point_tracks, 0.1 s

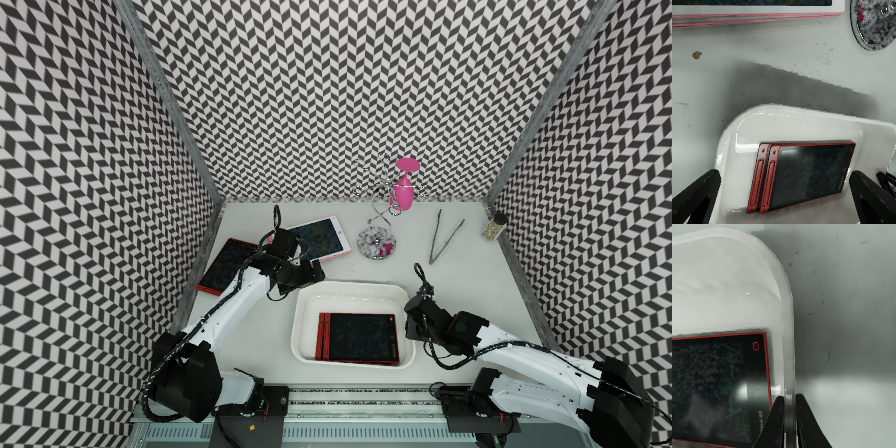R 223 295 834, -15 23 96, 98 19 11, 8. L -81 167 840, 37 33 87, 90 -37 -24, 90. Camera 910, -1 -63 -78
0: (431.9, 330.2, 0.718)
1: (407.8, 324.2, 0.832)
2: (416.8, 325.6, 0.835)
10: (287.6, 273.2, 0.736)
11: (325.3, 274.5, 0.827)
12: (292.4, 286.6, 0.853)

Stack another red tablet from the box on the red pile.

0: (431.1, 334.1, 0.718)
1: (407.3, 331.9, 0.828)
2: (413.8, 332.2, 0.831)
10: (299.0, 282.6, 0.724)
11: (333.5, 294.5, 0.810)
12: (297.0, 298.3, 0.836)
